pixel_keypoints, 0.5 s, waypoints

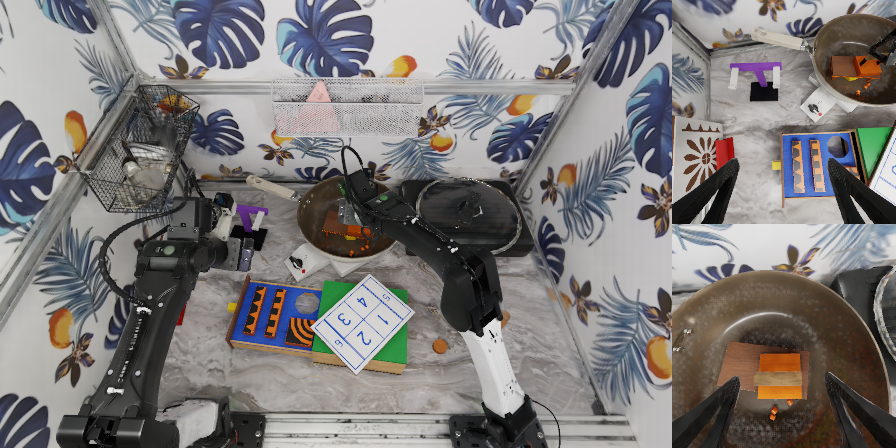R 75 -32 982, 2 -6 100, 100 9 -1, 87. L -232 54 778, 9 0 100, 99 13 -9, 88. Camera 902, 1 -62 -78

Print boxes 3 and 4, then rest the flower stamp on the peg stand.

R563474437525467428567466454 L407525546450529537403517541
